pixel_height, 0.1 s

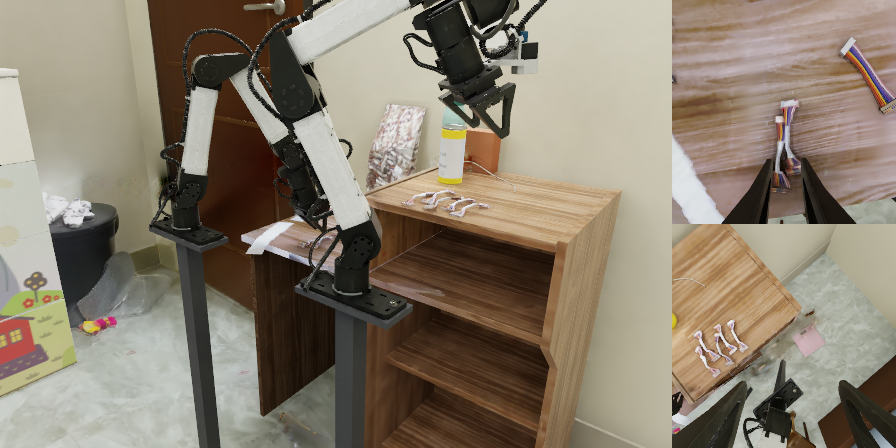R 243 129 809, 48 88 9, 19 0 -98, 94. L -44 474 1263, 30 92 27, 65 0 -76, 29. Camera 523, 0 35 94, 100 0 0

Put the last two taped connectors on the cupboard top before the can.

R487125394 L320227047500500500501
